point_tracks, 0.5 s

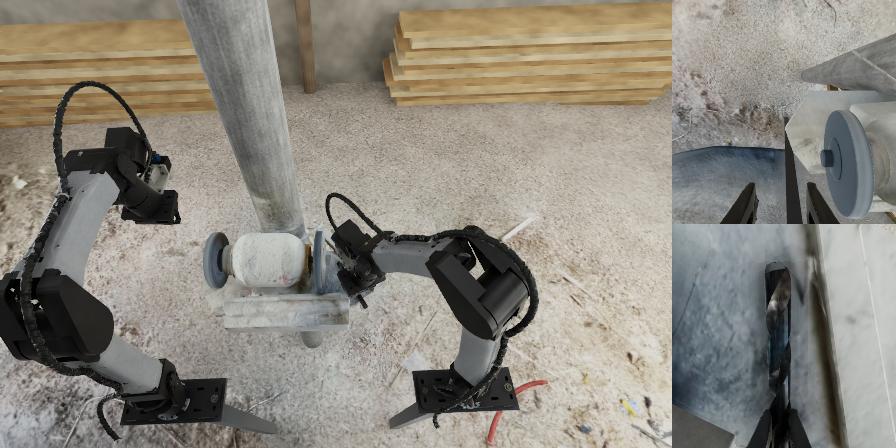R 47 159 915, -16 44 88, 88 -34 33, 12. L -369 -10 794, 3 33 94, 100 2 -3, 33. Camera 2079, -2 -53 -85
0: (365.2, 271.1, 0.809)
1: (349.0, 289.0, 0.909)
2: (359.8, 284.0, 0.920)
10: (139.6, 197.8, 0.680)
11: (180.9, 219.7, 0.793)
12: (157.2, 219.3, 0.794)

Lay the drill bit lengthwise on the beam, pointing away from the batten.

0: (379.6, 267.8, 0.745)
1: (361.3, 286.5, 0.847)
2: (368.2, 282.7, 0.855)
10: (139.6, 197.8, 0.680)
11: (181.2, 219.7, 0.793)
12: (156.9, 219.3, 0.795)
